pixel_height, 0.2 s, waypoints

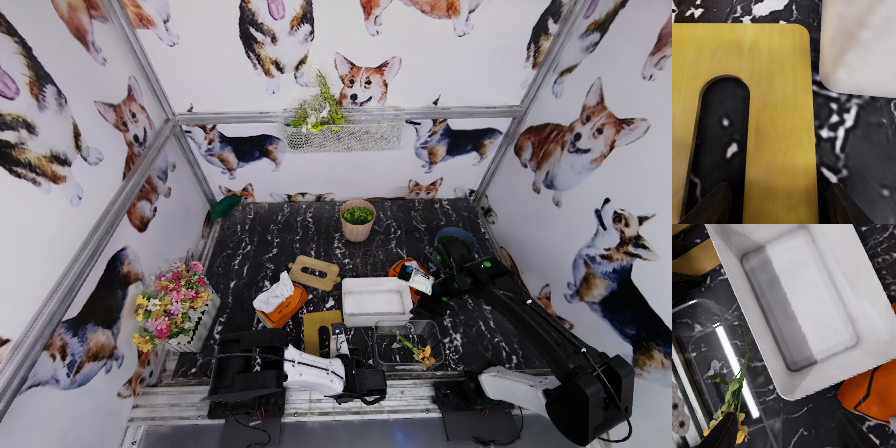R 216 735 333, -43 89 11, 39 7 92, 59. L -3 881 245, -7 75 66, 99 -1 11, 62. Camera 896, -1 77 64, 100 1 0

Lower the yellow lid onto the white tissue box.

R416289177505481512502 L339351016500500500501
